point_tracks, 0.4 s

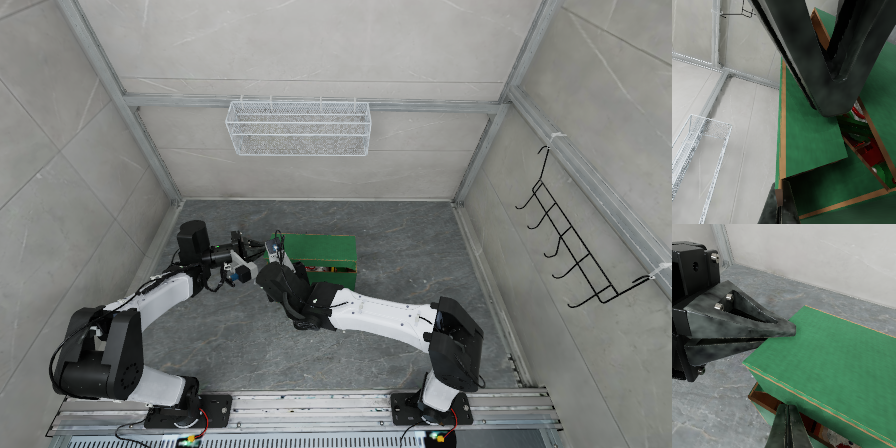R -149 112 761, -39 -31 87, 90 -32 29, 0. L -185 63 799, 93 -15 33, -3 87 49, 2. Camera 876, 2 -65 -76
0: (290.4, 290.8, 0.657)
1: (275.0, 268.8, 0.758)
2: (282.4, 266.0, 0.764)
10: (221.2, 255.6, 0.759)
11: (268.3, 250.6, 0.804)
12: (267.6, 243.8, 0.793)

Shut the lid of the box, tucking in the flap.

0: (295.4, 288.7, 0.677)
1: (283.4, 266.4, 0.782)
2: (290.7, 264.0, 0.786)
10: (222.2, 258.1, 0.759)
11: (269.8, 254.7, 0.793)
12: (269.1, 248.8, 0.782)
